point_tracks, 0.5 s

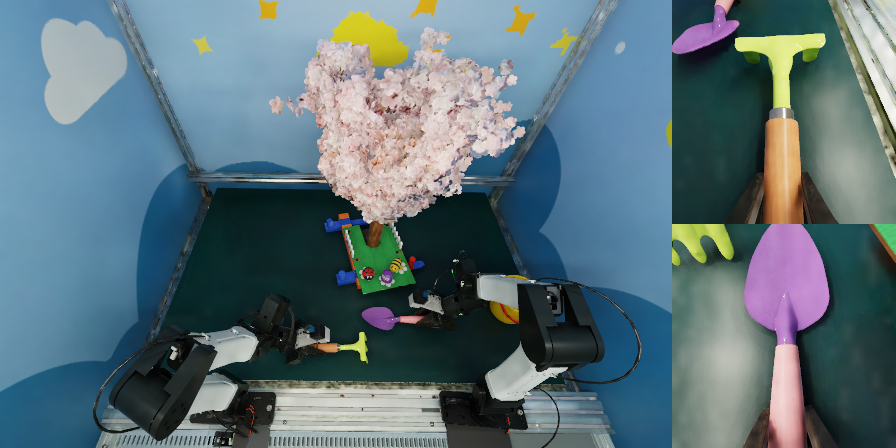R 242 279 883, -68 49 54, 5 -71 70, 22. L -39 338 825, 82 37 44, -1 77 -64, 22. Camera 870, 1 -64 -77
0: (455.8, 305.5, 0.818)
1: (419.9, 326.4, 0.868)
2: (417.9, 313.0, 0.897)
10: (282.2, 338.4, 0.773)
11: (321.2, 355.7, 0.812)
12: (321.9, 339.8, 0.839)

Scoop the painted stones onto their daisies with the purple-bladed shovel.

0: (452.3, 303.9, 0.828)
1: (414.4, 319.2, 0.882)
2: (413.4, 312.8, 0.895)
10: (282.2, 338.5, 0.773)
11: (321.3, 352.0, 0.818)
12: (321.7, 344.4, 0.831)
